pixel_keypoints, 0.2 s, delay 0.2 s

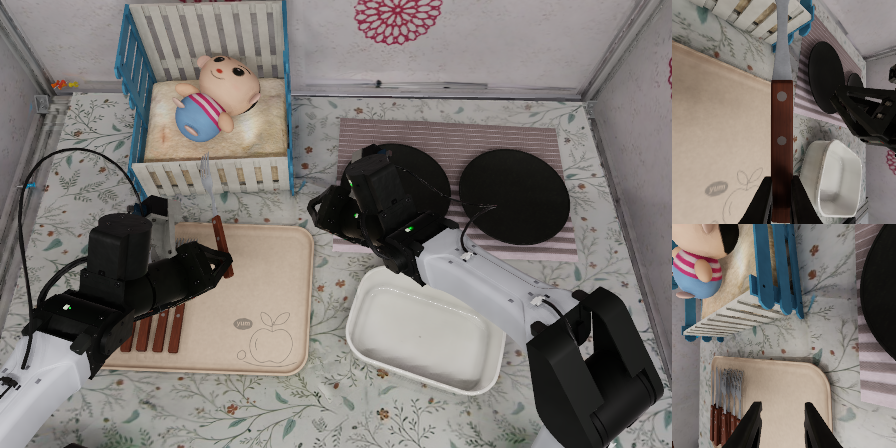R -21 -24 834, -56 -18 81, 74 34 58, 32. L -169 55 757, 52 -19 83, 74 -38 -55, 14. Camera 858, 3 -45 -89

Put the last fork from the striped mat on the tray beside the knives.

R518497496480481526513488509 L295609483352586516341591497
